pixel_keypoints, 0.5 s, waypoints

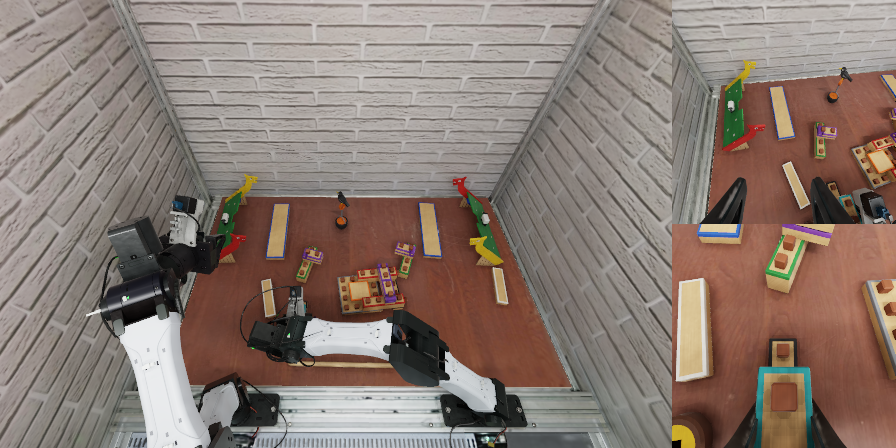R -102 266 863, -2 -9 100, 100 -3 2, 31. L -271 31 654, 15 -34 93, 98 14 -11, 44. Camera 903, 0 -63 -78

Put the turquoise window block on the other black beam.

R460667518461638515467638515 L340559501390526500360518502
